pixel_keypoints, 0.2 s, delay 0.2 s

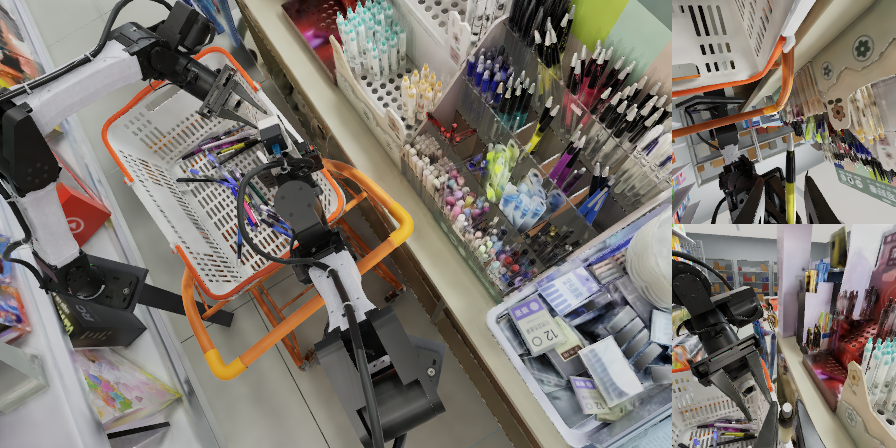R -98 -161 768, -31 -91 27, 94 -34 -5, 10. L -146 -195 867, 84 50 20, 53 -84 -10, 25. Camera 907, -14 -29 -95

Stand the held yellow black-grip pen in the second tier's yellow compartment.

R486455391480344407494344407 L351339494410376547401401543
